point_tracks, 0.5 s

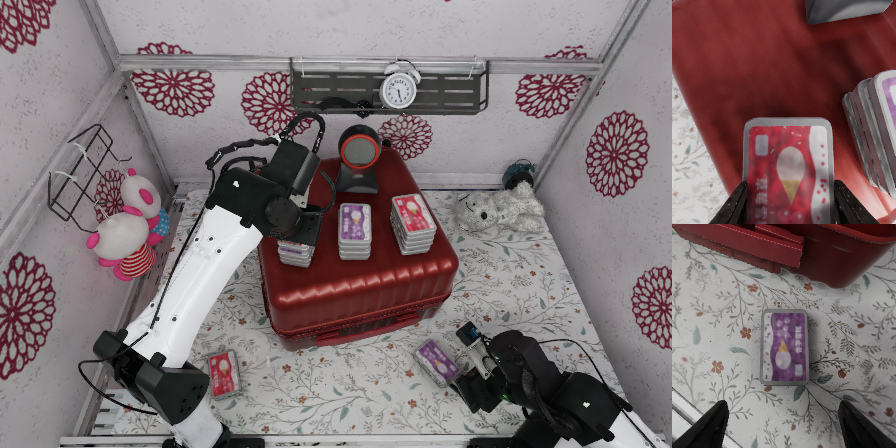R 258 293 765, -36 15 92, 80 -46 39, 80. L -70 6 724, 12 14 98, 97 19 -14, 59. Camera 879, 1 -64 -77
0: (512.9, 384.8, 0.654)
1: (448.4, 386.4, 0.745)
2: (481.9, 355.9, 0.784)
10: (282.8, 216.7, 0.606)
11: (319.2, 231.0, 0.718)
12: (278.9, 223.2, 0.729)

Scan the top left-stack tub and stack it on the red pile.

0: (512.9, 384.9, 0.654)
1: (448.4, 386.5, 0.745)
2: (482.0, 355.9, 0.784)
10: (287.9, 201.4, 0.573)
11: (321.3, 210.5, 0.689)
12: (286.1, 197.8, 0.695)
